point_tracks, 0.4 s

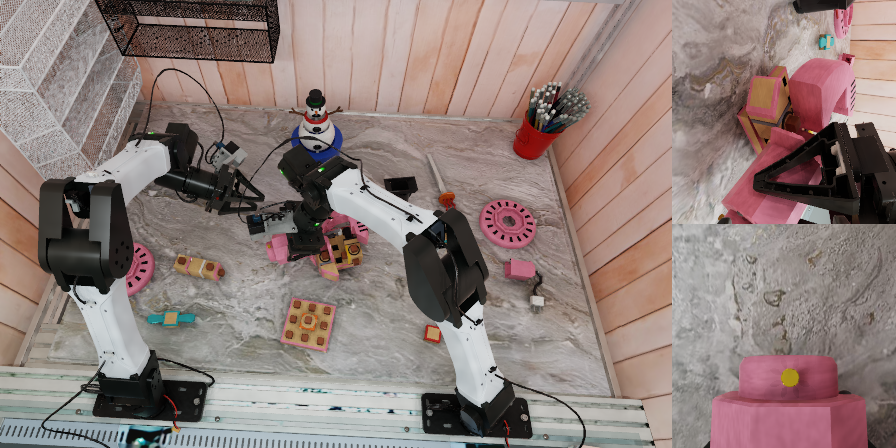R -99 43 870, -45 53 72, -25 -85 47, 60. L -169 -47 863, 88 29 38, 47 -37 -80, 43. Camera 853, 2 -50 -86
0: (312.2, 213.3, 0.784)
1: (292.9, 261.5, 0.851)
2: (285.5, 228.5, 0.889)
10: (197.1, 182.7, 0.817)
11: (259.8, 194.9, 0.837)
12: (250.4, 207.6, 0.888)

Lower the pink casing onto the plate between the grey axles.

0: (322.3, 211.8, 0.791)
1: (301.0, 257.6, 0.859)
2: (294.5, 230.2, 0.892)
10: (197.0, 182.6, 0.817)
11: (259.7, 194.9, 0.838)
12: (250.3, 207.5, 0.888)
